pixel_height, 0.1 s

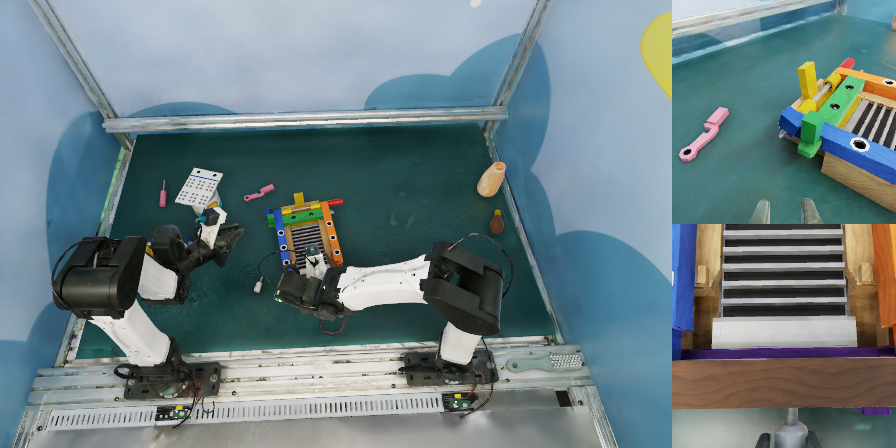R -39 892 379, -11 85 52, 98 -1 21, 16. L -245 853 523, 66 24 71, 74 0 -68, 16. Camera 946, 0 84 54, 100 0 0

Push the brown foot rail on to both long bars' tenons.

R318286058501500501484 L237230094500500500499
